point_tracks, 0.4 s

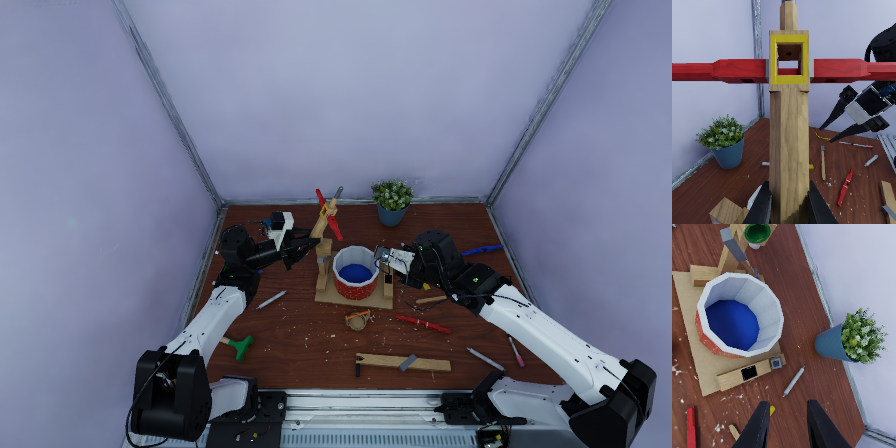R 163 91 749, -35 -10 93, 35 -94 3, 30. L -56 33 711, 94 -30 17, 34 71 -62, 24. Camera 895, -3 -64 -77
0: (427.4, 270.0, 0.637)
1: (394.6, 267.5, 0.748)
2: (401.0, 249.8, 0.750)
10: (266.8, 252.3, 0.690)
11: (316.4, 243.7, 0.697)
12: (311.2, 230.8, 0.724)

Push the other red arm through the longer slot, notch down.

0: (446.7, 282.8, 0.648)
1: (410.4, 286.7, 0.753)
2: (414.8, 268.1, 0.763)
10: (272.3, 267.5, 0.681)
11: (322.3, 263.0, 0.681)
12: (321.3, 256.3, 0.694)
